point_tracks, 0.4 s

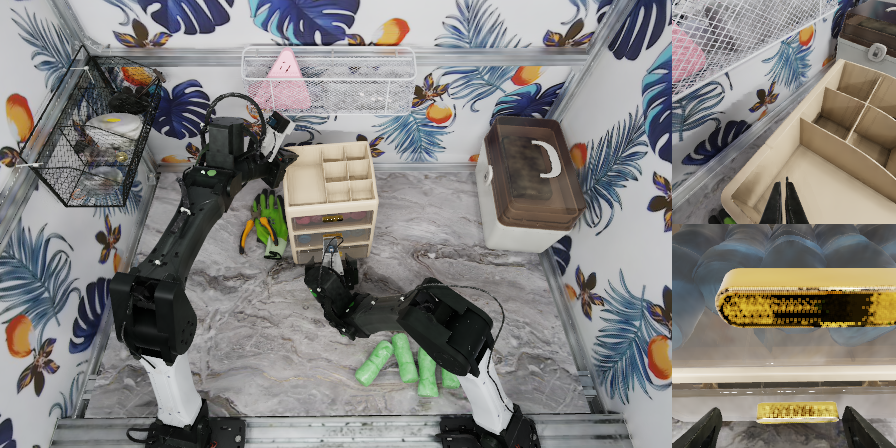R -16 90 1008, -9 -53 84, 100 -8 6, 82. L -99 -150 881, 63 -28 72, 69 62 -36, 5. Camera 944, 1 -56 -83
0: (333.9, 291.0, 0.907)
1: (310.1, 260.9, 1.005)
2: (349.6, 257.6, 1.011)
10: (249.3, 166.4, 0.794)
11: (295.4, 160.2, 0.877)
12: (288.1, 153.9, 0.886)

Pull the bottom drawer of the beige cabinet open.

0: (333.9, 287.2, 0.911)
1: (310.5, 258.1, 1.011)
2: (349.9, 254.3, 1.015)
10: (250.2, 172.3, 0.809)
11: (295.0, 169.3, 0.895)
12: (287.7, 163.4, 0.905)
